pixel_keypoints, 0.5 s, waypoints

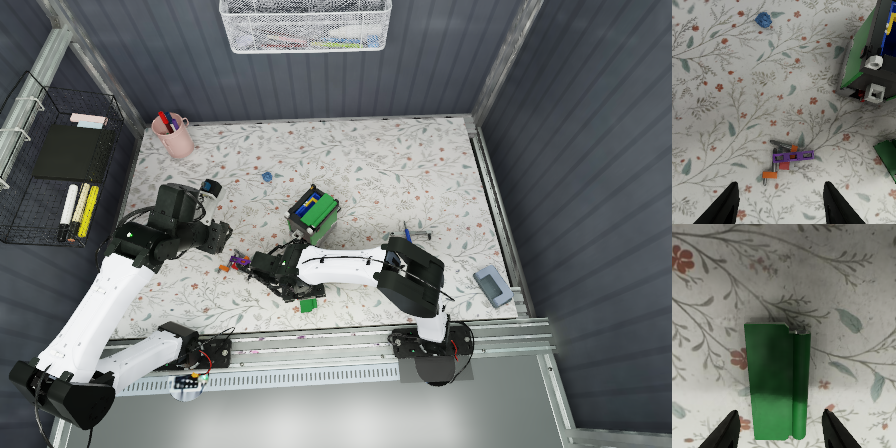R -76 172 949, 4 33 94, 99 -15 1, 54. L -273 11 843, 19 -9 98, 94 31 -15, 55. Camera 965, 0 -46 -89

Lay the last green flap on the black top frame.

R466588522459603520484597520 L353516500396513501370500499
